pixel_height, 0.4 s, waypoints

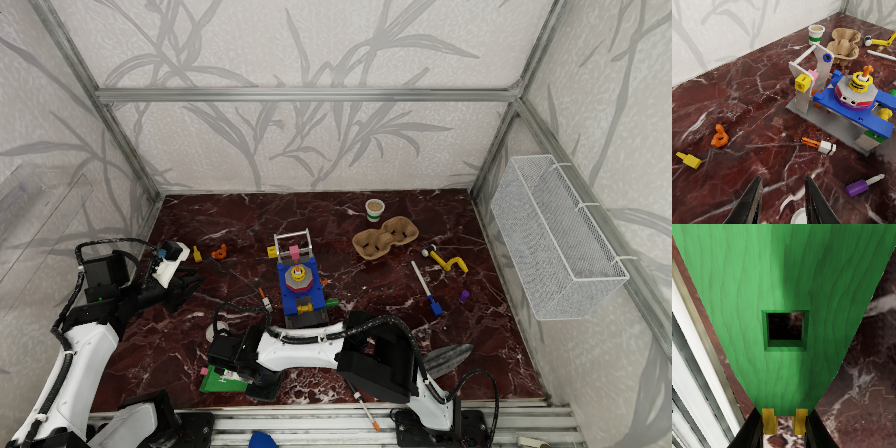R -156 865 216, -4 100 1, 16 -1 99, 28. L -326 690 404, 56 50 66, 77 0 -64, 31. Camera 892, 0 78 63, 100 0 0

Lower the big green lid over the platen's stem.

R271376069500501499472 L199275205529508515501
